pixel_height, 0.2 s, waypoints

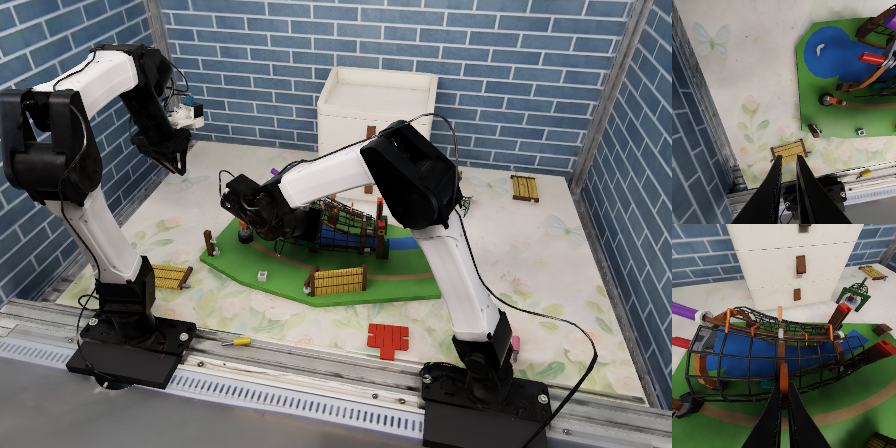R -52 584 769, 32 53 79, 93 1 -38, 7. L -324 495 819, 12 97 22, 89 -1 -45, 16. Camera 704, 0 62 79, 100 0 0

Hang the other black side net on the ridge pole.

R309225103499500499493 L177168209500500500499
